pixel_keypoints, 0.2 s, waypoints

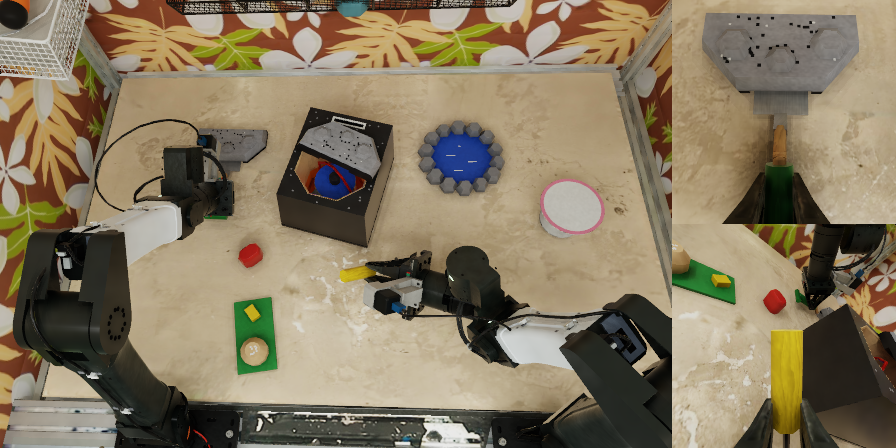R 61 80 806, -85 -20 49, 8 -96 -26, 19. L -233 -67 962, 8 -22 97, 100 5 -7, 20. Camera 866, -5 -40 -91

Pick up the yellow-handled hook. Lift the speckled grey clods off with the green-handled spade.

R604600500536580497536563503 L365465502390450503380449501
